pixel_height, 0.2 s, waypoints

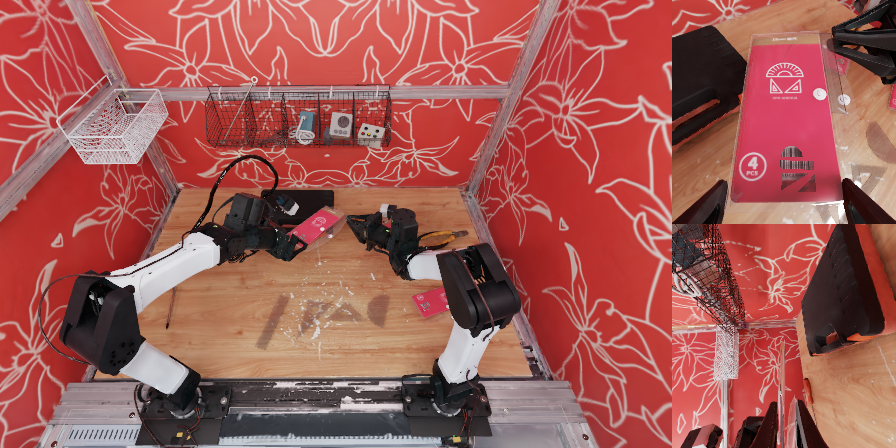R 40 672 617, -74 15 66, 10 99 -10, 15. L -120 668 544, 57 66 50, 74 -14 -66, 80. Camera 848, 0 74 67, 100 0 0

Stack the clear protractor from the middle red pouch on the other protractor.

R349219178500500500499 L293240180500500500459
